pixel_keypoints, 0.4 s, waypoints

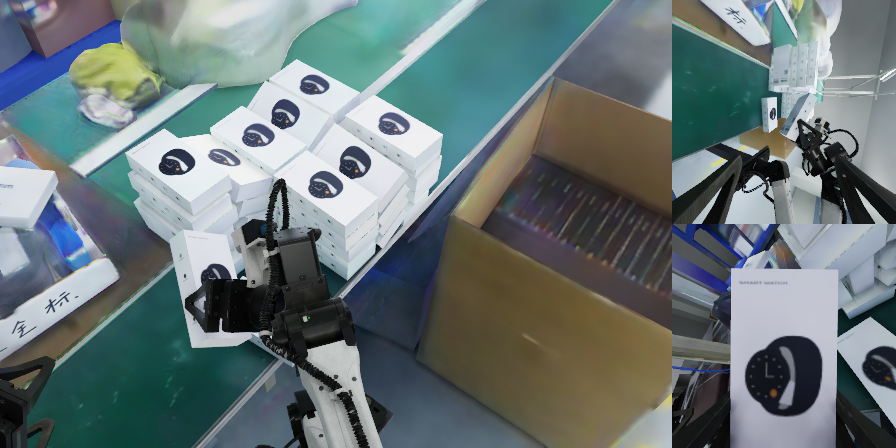R -167 110 856, -77 3 63, 63 10 77, 79. L -331 197 695, 31 -41 86, 23 -84 -49, 94. Camera 912, -1 -63 -78

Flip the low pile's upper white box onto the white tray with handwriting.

R427611485329580448366605454 L155797584221626527243709557
